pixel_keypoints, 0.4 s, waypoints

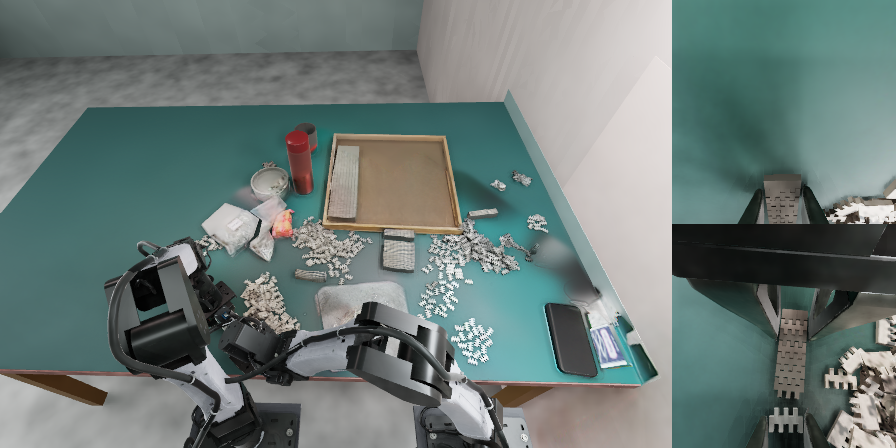R -218 273 805, -54 8 84, 62 -64 46, 19. L -268 238 837, 18 69 70, 68 -60 42, 20. Camera 809, -3 -62 -78

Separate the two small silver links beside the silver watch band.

R427692489405685492414668489 L369606499395640497384654500
